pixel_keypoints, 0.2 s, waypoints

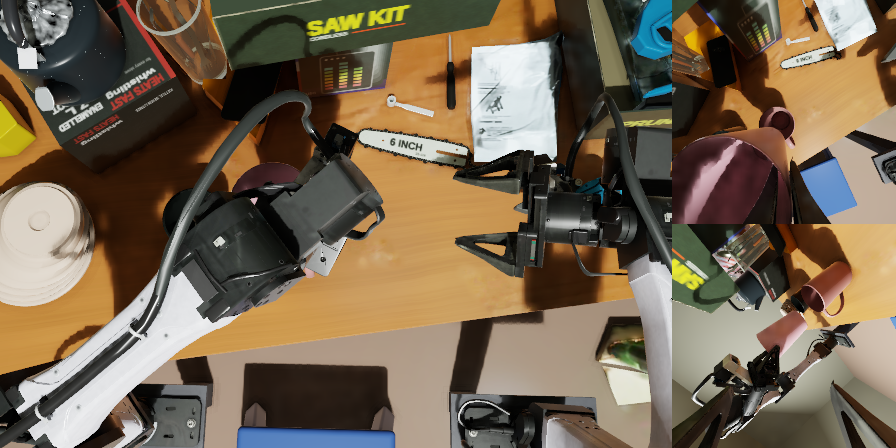R 153 -16 688, -93 -8 36, 16 79 59, 91. L -31 -11 692, 12 -20 97, 90 44 -2, 10. Camera 954, 0 -22 -98

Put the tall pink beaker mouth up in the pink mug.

R739492500628418498631536502 L462531522488503519474492519
